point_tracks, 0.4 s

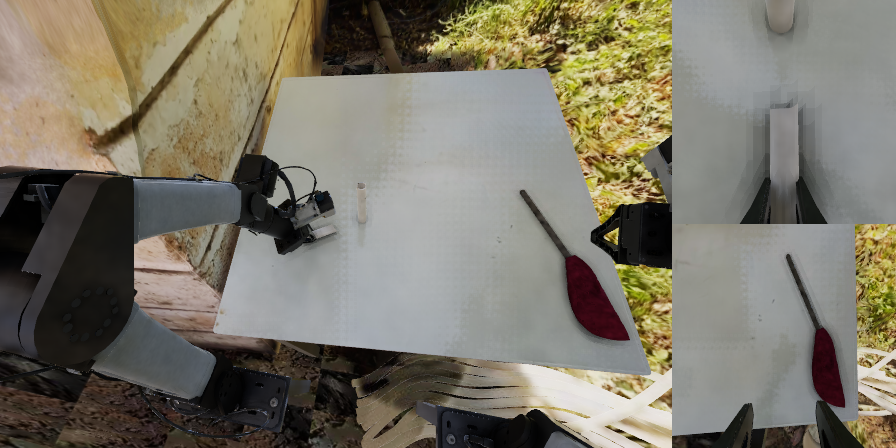R 375 19 363, 14 6 99, 98 10 -15, 47. L -59 26 628, 53 26 80, 33 81 -49, 18. Camera 568, -8 -49 -87
0: (739.8, 237.7, 0.244)
1: (591.9, 236.0, 0.367)
2: (649.9, 241.4, 0.358)
10: (272.1, 221.4, 0.531)
11: (312.5, 242.5, 0.619)
12: (307.7, 228.8, 0.637)

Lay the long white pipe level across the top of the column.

0: (739.9, 237.7, 0.244)
1: (591.6, 236.0, 0.368)
2: (650.2, 241.4, 0.358)
10: (269.7, 215.7, 0.515)
11: (311.3, 236.8, 0.604)
12: (307.2, 224.7, 0.619)
